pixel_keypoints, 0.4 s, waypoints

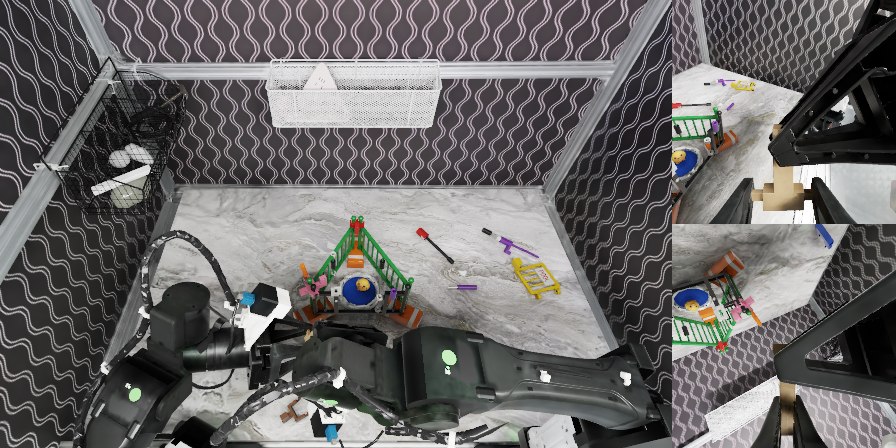R -21 152 581, -43 -15 89, -87 -21 -45, 9. L -44 176 600, 95 1 32, 24 61 -76, 43. Camera 891, -1 -63 -78

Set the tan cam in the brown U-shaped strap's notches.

R526715498492658494479656501 L389685500476709490466644509
